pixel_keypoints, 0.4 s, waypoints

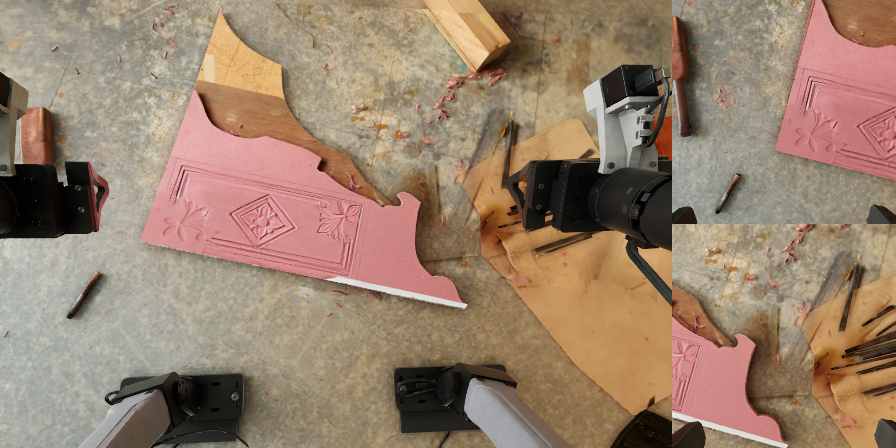R 252 -49 429, -9 -28 96, 100 -4 8, 92. L -307 -39 408, -10 -23 97, 100 -2 9, 92. Camera 702, 6 -21 -97

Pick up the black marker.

L138526791247538724160506718
